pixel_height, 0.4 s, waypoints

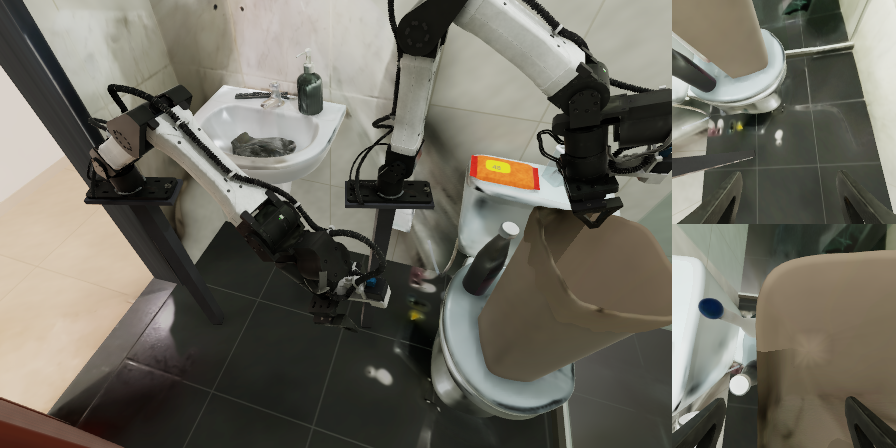R 472 470 432, 47 88 -10, -19 -1 -98, 88. L 44 595 280, 64 76 -15, -34 10 -93, 73. Camera 600, 0 77 63, 100 0 0

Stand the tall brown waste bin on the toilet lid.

done
